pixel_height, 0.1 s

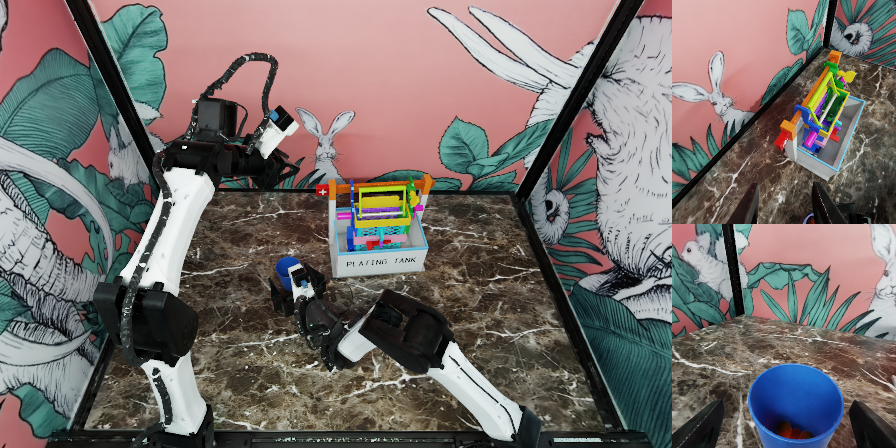R -107 816 517, -49 -2 87, 87 2 49, 91. L -91 522 600, 64 53 55, 61 9 -79, 35. Camera 887, 1 76 64, 100 -1 0

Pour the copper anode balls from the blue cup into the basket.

R289273064498501497501 L288164365500500500501
